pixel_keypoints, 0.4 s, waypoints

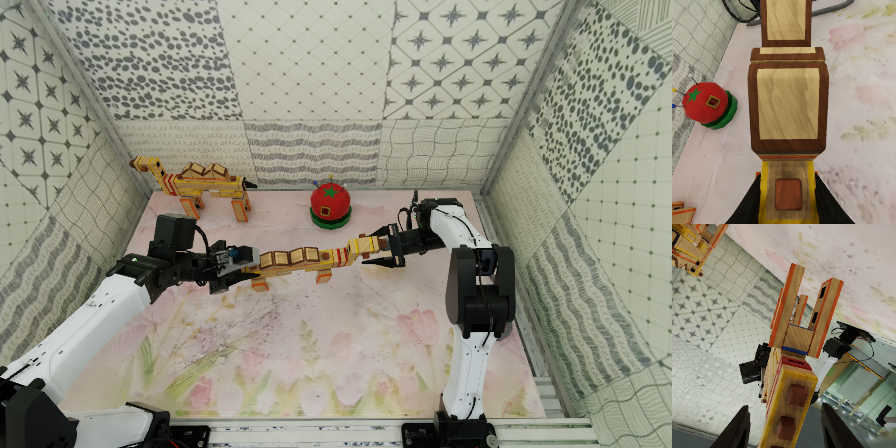R 67 65 830, -97 20 13, 20 98 -1, 50. L -183 98 770, 75 10 66, 15 94 -32, 31. Camera 869, 0 -63 -77

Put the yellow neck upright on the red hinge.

R598525494544524505551558525 L362556528417577506417566501
